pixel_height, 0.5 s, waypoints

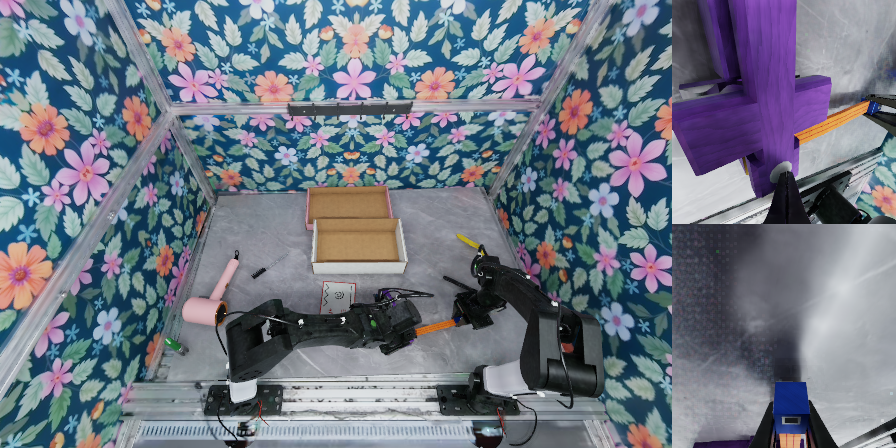R 352 881 308, -24 97 -7, 26 0 -97, 21. L 182 848 251, 54 82 16, 79 -57 24, 0. Camera 910, -1 79 61, 100 2 0

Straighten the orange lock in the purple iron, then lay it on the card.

R468317034501496497479 L398342040496501511500
